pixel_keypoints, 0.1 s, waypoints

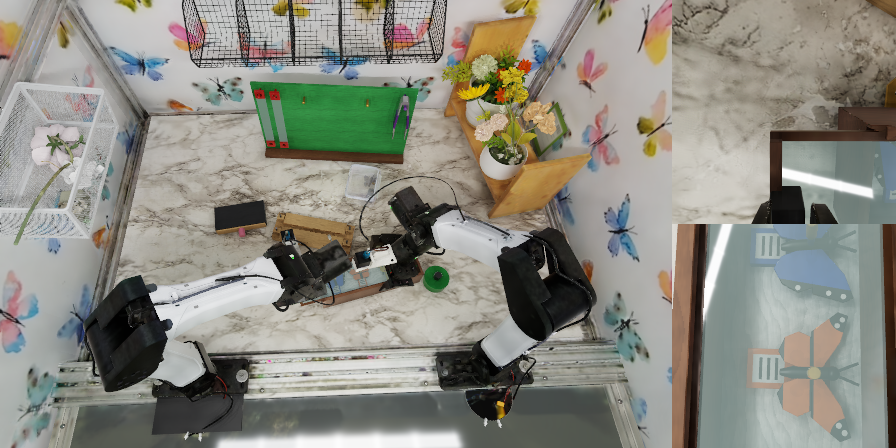R 99 112 917, -48 52 70, -28 -85 44, 84. L -78 138 857, -5 20 98, 96 -24 10, 20. Camera 901, 0 -45 -89

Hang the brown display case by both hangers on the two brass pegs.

R572535502549599505536546501 L483580507493583505478589508
